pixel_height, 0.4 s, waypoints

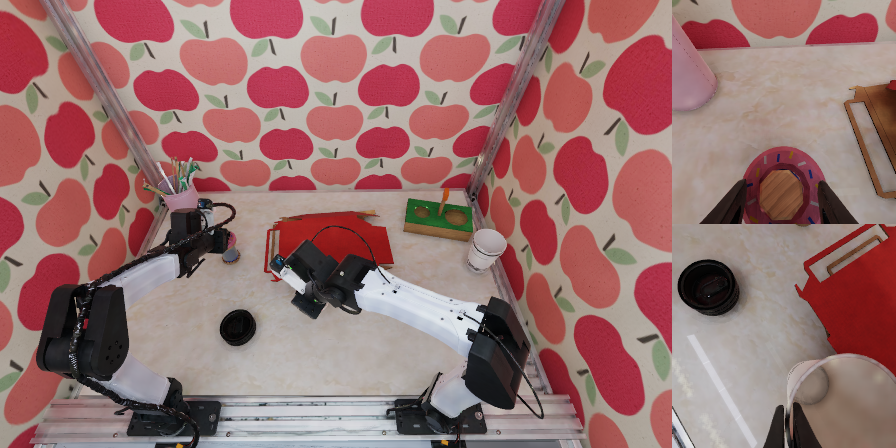R -87 686 363, -40 85 34, 52 -10 85, 5. L -357 731 586, 5 62 79, 100 1 -7, 48. Camera 861, -1 76 65, 100 2 0

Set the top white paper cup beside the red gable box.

R293303142503492503495 L219231138505500499499
